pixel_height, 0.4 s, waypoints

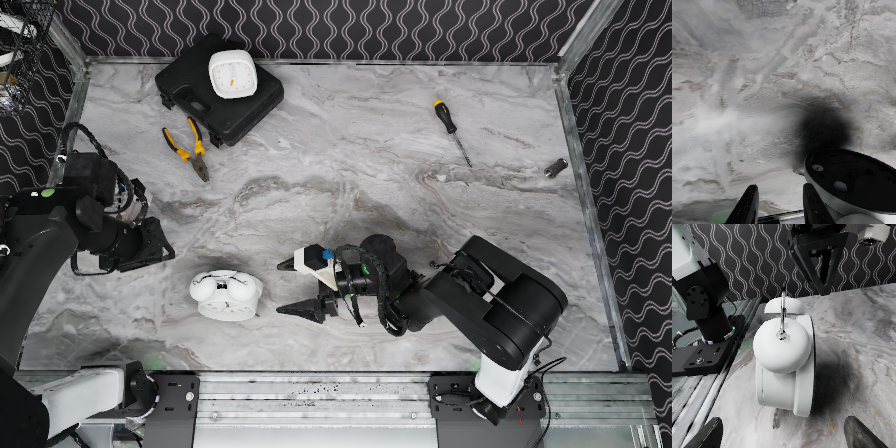R -81 751 176, -99 14 -9, -6 19 98, 77. L -296 736 229, 25 96 7, 95 -26 17, 30. Camera 852, 1 93 37, 100 -1 0

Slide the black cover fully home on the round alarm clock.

R285290096499499499501 L161255116499499500501
